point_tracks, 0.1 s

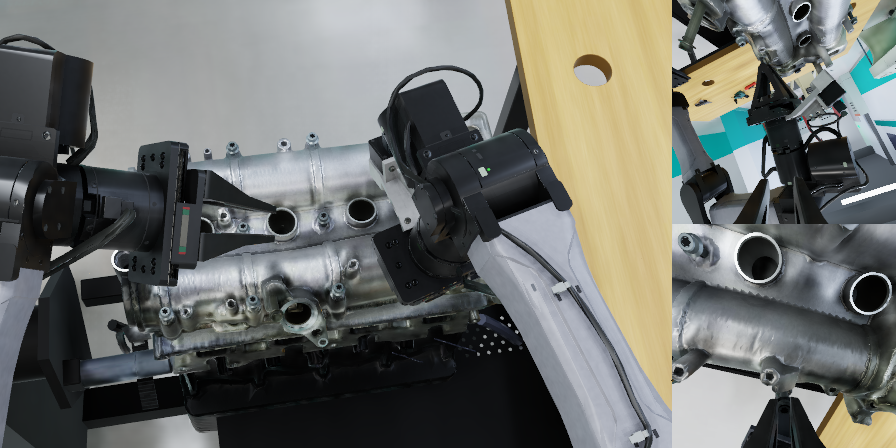R 83 45 831, -8 30 95, 90 -38 19, 10. L -62 -1 684, 84 9 54, 8 -100 4, 19. Camera 987, 1 -44 -90
0: (449.5, 235.9, 0.716)
1: (409.7, 278.3, 0.828)
2: (438.3, 265.6, 0.834)
10: (105.2, 208.1, 0.619)
11: (258.7, 197.6, 0.685)
12: (254.6, 248.2, 0.683)

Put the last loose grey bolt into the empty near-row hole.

0: (450.3, 234.5, 0.716)
1: (403.2, 279.8, 0.826)
2: (444.3, 261.6, 0.835)
10: (105.2, 208.3, 0.619)
11: (258.7, 197.0, 0.684)
12: (254.6, 248.7, 0.683)
